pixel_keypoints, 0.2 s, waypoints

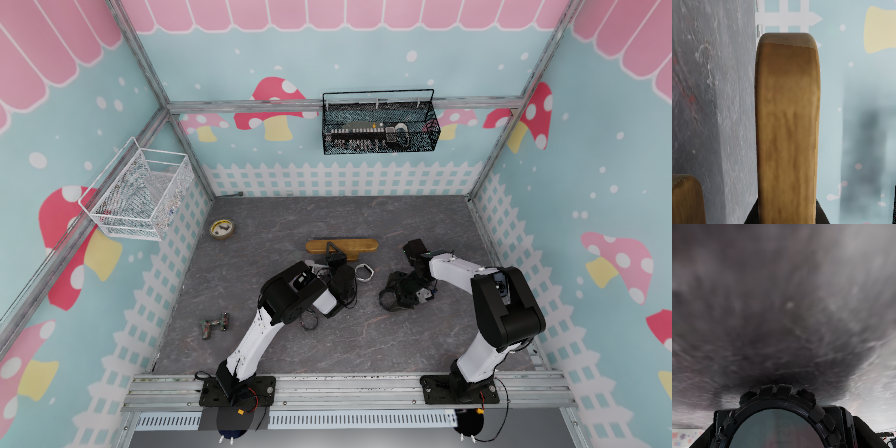R 180 247 908, -48 61 63, 6 75 -66, 71. L -20 81 976, -28 -74 61, 0 -64 -77, 20. Camera 888, 0 -62 -78

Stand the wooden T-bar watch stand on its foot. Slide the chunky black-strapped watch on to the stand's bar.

R578586500552595496557629504 L505577498496530502496537494
